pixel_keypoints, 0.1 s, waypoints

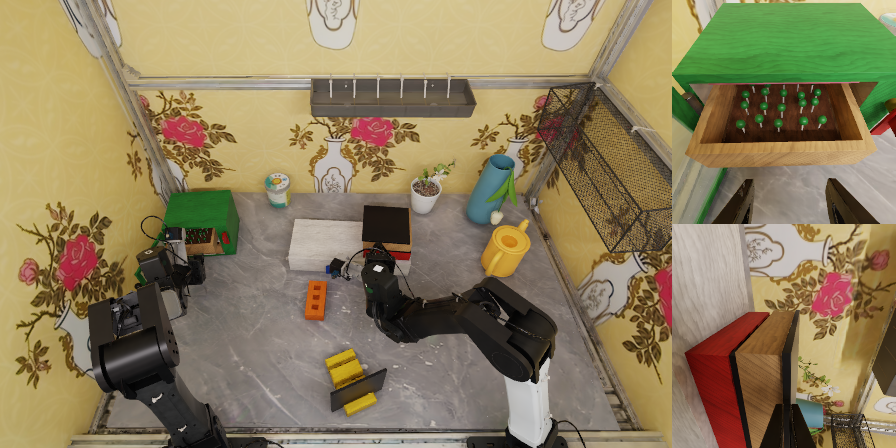R 105 59 938, 6 -65 75, 3 -75 -66, 4. L -379 88 981, -6 -35 93, 100 -5 4, 49. Camera 894, 0 -65 -76

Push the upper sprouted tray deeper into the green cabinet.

R543591501541538499542531504 L339586502369551503340555502
